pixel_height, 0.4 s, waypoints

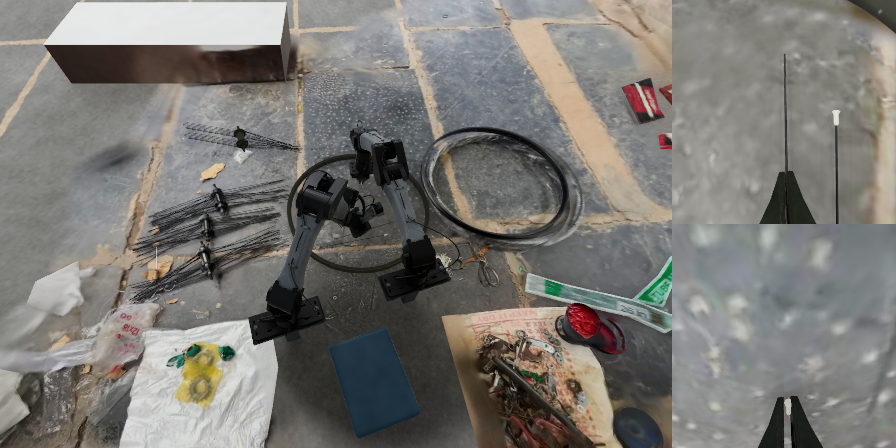R 106 1130 945, 0 100 1, 100 0 6, 7. L 124 1126 713, 61 76 21, 32 0 -95, 3. Camera 1143, 0 84 54, 100 0 0

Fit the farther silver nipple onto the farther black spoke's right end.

R364177053499506500493 L369223048499500501497
